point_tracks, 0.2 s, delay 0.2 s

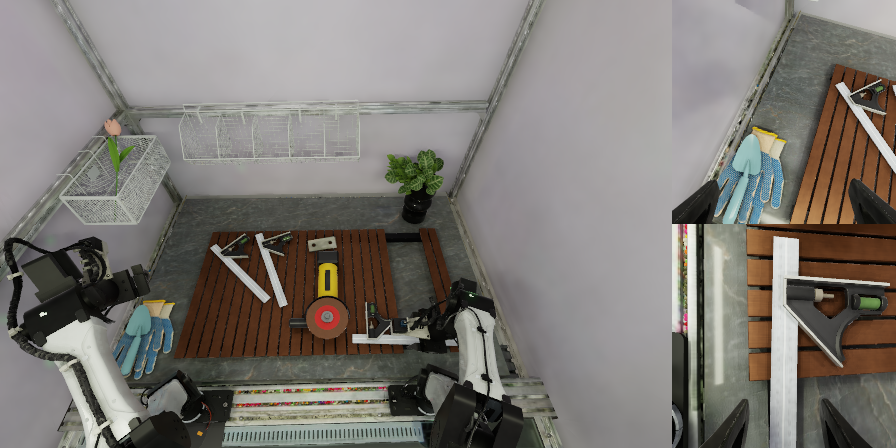R 201 304 787, -48 47 74, 2 -84 55, 53. L -498 135 683, -25 -5 97, 93 -28 23, 94. Camera 883, 0 -63 -77
0: (444.1, 327.5, 0.698)
1: (412.3, 351.5, 0.767)
2: (408.9, 323.0, 0.807)
10: (94.9, 296.8, 0.567)
11: (149.3, 274.1, 0.696)
12: (95.9, 290.0, 0.670)

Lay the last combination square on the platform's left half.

0: (441.5, 326.8, 0.723)
1: (410.7, 352.2, 0.786)
2: (407.3, 324.6, 0.830)
10: (94.9, 296.8, 0.567)
11: (149.4, 274.2, 0.696)
12: (95.9, 290.1, 0.670)
